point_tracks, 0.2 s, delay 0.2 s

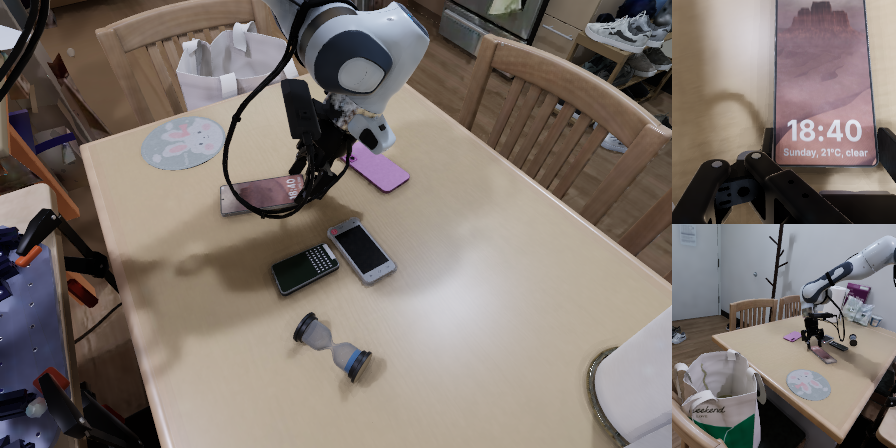R -75 -70 723, -53 61 59, -20 -76 62, 75. Camera 533, -1 -63 -78
0: (329.4, 140.4, 0.652)
1: (299.9, 205.5, 0.694)
2: (293.2, 170.3, 0.752)

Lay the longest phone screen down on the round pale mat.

0: (304.3, 100.9, 0.581)
1: (288.9, 169.9, 0.653)
2: (290.5, 149.0, 0.688)
